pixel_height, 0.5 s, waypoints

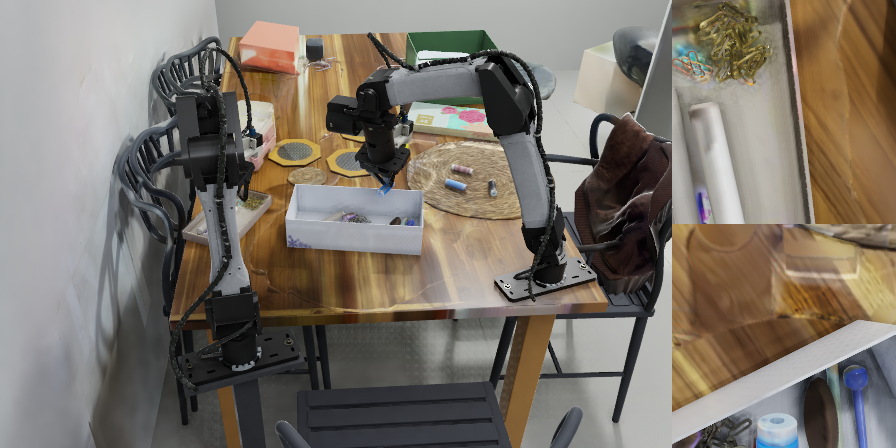R 104 760 1181, 17 95 27, 84 0 -54, 14. L -216 776 1155, 15 95 28, 86 2 -50, 29. Camera 873, 0 60 80, 100 1 0

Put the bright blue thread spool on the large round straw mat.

R452147128500498499496 L316181123512538498499
